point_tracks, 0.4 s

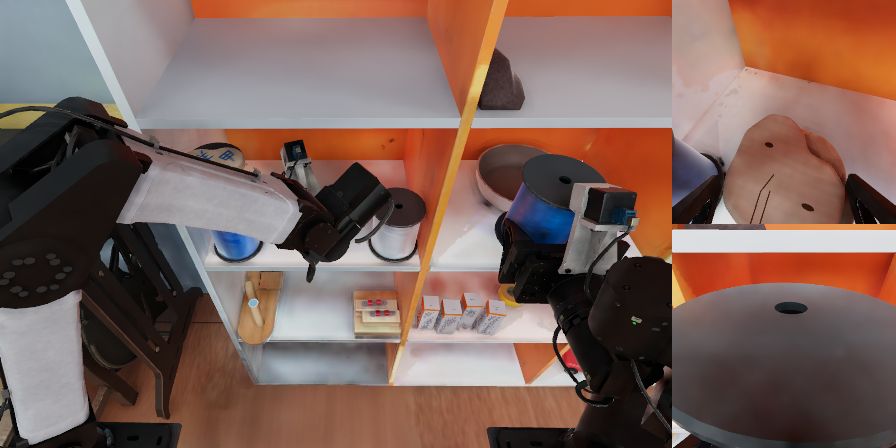R 250 5 476, 1 -66 75, 100 1 -1, 75. L -65 -38 668, -30 -32 90, 94 -25 22, 92. Camera 862, -1 -65 -76
0: (587.0, 309.7, 0.386)
1: (501.8, 228.1, 0.476)
2: (579.9, 228.9, 0.476)
10: (315.5, 224.2, 0.560)
11: (328.8, 194.3, 0.681)
12: (266.0, 209.9, 0.656)

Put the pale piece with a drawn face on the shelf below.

0: (587.0, 309.7, 0.386)
1: (518.5, 228.3, 0.476)
2: (563.1, 228.7, 0.476)
10: (316.0, 222.4, 0.559)
11: (315.2, 195.7, 0.673)
12: (281.7, 204.3, 0.660)
